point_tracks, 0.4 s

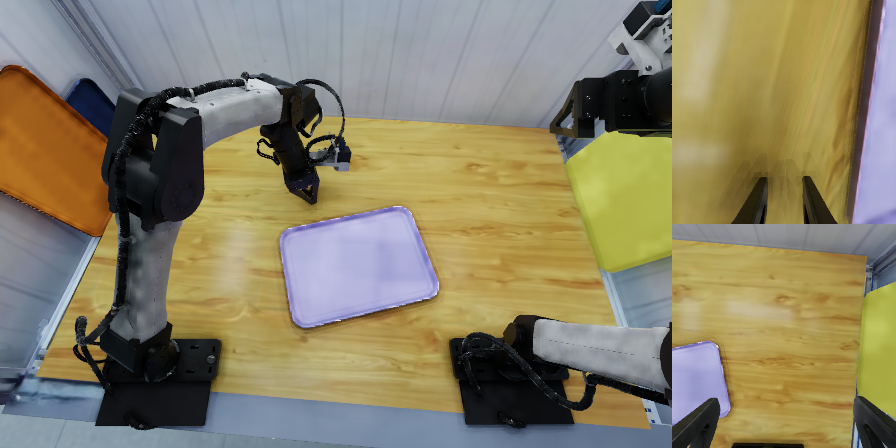R 354 -136 424, -2 0 100, 100 -1 2, 94. L -56 -64 699, 28 66 70, 21 67 -71, 25. Camera 615, 0 -45 -89
0: (695.8, 86.4, 0.304)
1: (551.7, 125.5, 0.423)
2: (633.1, 125.1, 0.425)
10: (291.0, 152.4, 0.615)
11: (312.9, 201.8, 0.683)
12: (309.8, 190.0, 0.714)

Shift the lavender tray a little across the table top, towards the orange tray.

10: (311.2, 160.5, 0.577)
11: (332.8, 211.5, 0.645)
12: (328.6, 198.6, 0.677)
